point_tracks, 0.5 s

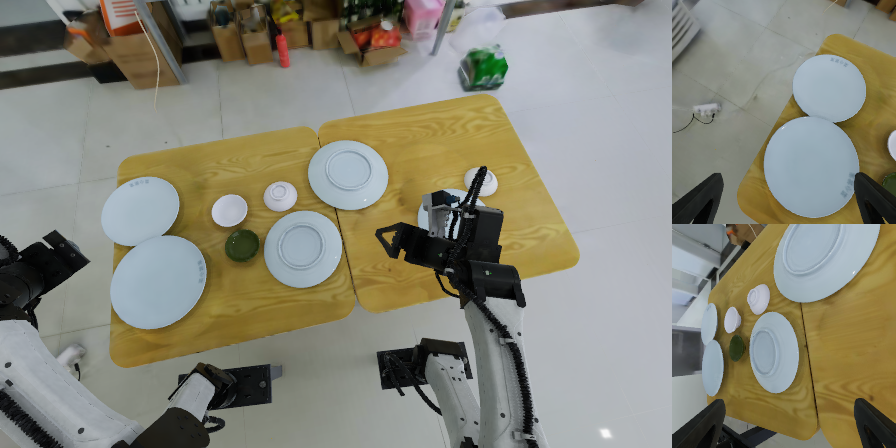R 126 29 662, -59 -24 77, 74 21 64, 94. L -490 69 530, -43 -15 89, 75 -61 26, 94. Camera 802, 0 -38 -93
0: (445.2, 255.9, 0.570)
1: (378.0, 232.7, 0.626)
2: (412.0, 242.4, 0.699)
10: (9.1, 288.9, 0.424)
11: (76.5, 243.7, 0.545)
12: (9.5, 287.7, 0.516)

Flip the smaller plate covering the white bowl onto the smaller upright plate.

0: (422.0, 259.2, 0.644)
1: (359.7, 239.1, 0.659)
2: (378.3, 252.4, 0.754)
10: (6.0, 289.7, 0.418)
11: (70.5, 240.7, 0.536)
12: (2.8, 286.2, 0.507)
